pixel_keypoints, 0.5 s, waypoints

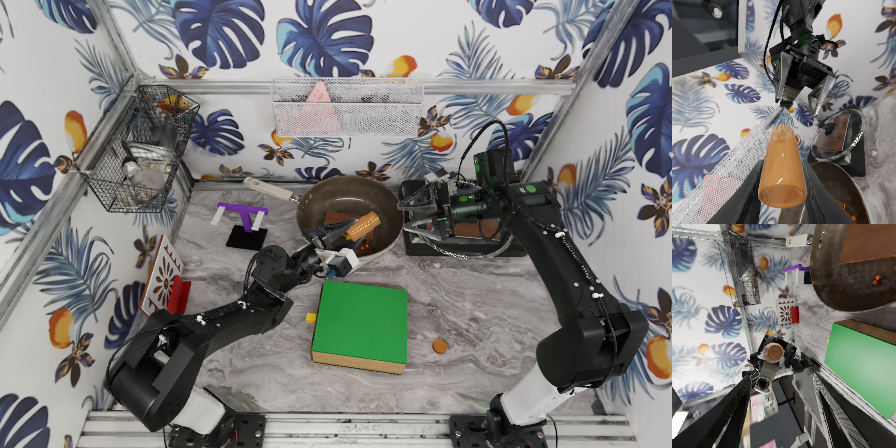R 147 -16 728, -93 13 34, 34 63 70, 64. L 41 13 735, 83 -54 12, 48 81 34, 34. Camera 902, 1 -62 -78

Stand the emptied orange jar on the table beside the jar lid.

R621474499556462486564504498 L471557499521515490517504505
